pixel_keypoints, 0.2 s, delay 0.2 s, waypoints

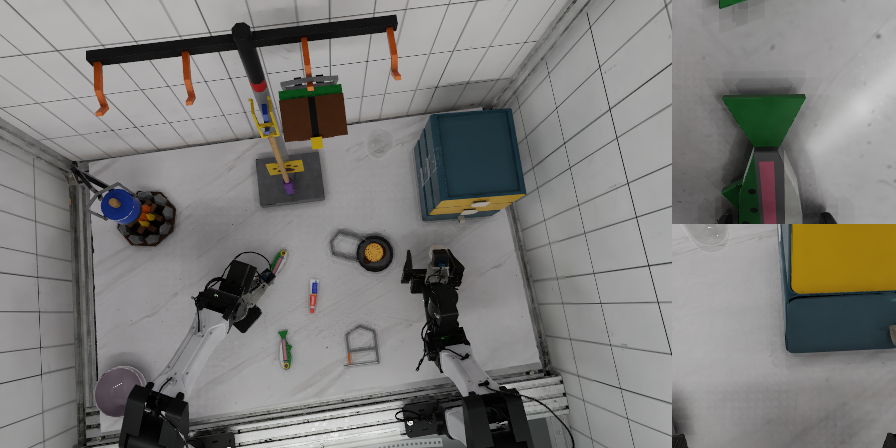R 227 76 1097, -1 -78 62, 100 -2 0, 94. L -232 217 1128, -1 22 98, 75 64 -14, 38. Camera 1164, 0 -19 -98

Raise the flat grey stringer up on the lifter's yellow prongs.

R599611500 L400625500419640500399614500
